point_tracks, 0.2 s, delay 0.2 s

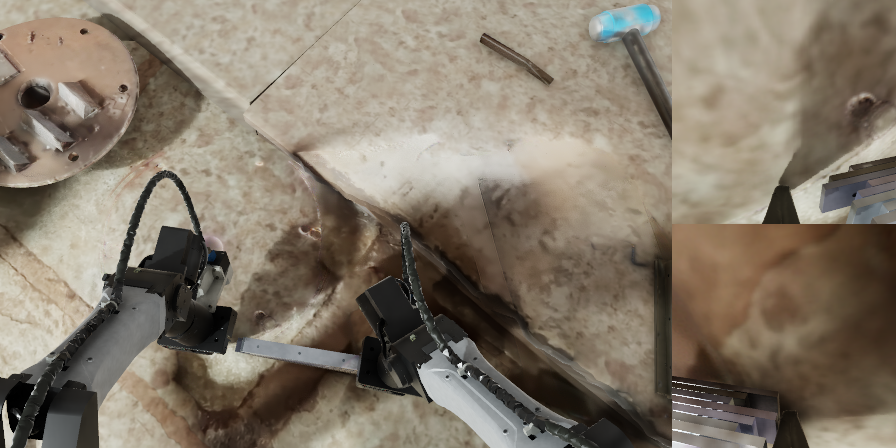R 65 224 871, -20 37 91, 96 24 12, 0. L -174 175 889, 24 40 88, 96 6 -29, 0. Camera 904, 0 -38 -93
0: (404.8, 363.1, 0.762)
1: (373.3, 374.1, 0.869)
2: (386.2, 377.0, 0.872)
10: (183.3, 319.8, 0.783)
11: (226.6, 341.0, 0.886)
12: (214.7, 339.4, 0.892)

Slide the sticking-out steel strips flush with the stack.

0: (405.4, 357.5, 0.762)
1: (373.0, 366.4, 0.871)
2: (385.9, 369.1, 0.873)
10: (189.6, 321.6, 0.780)
11: (230.3, 343.5, 0.883)
12: (218.1, 341.9, 0.889)
